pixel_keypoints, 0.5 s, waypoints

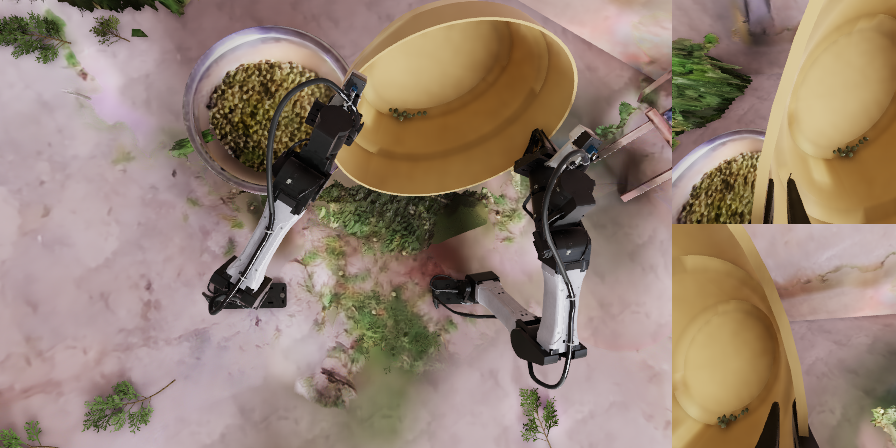R 415 -182 919, 8 -91 42, 89 25 37, 7. L 18 -256 892, 29 -78 55, 89 43 16, 7. Camera 1283, 10 -15 -98

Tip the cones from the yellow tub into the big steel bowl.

R678404501670323489677327486 L456343488481278473472271473
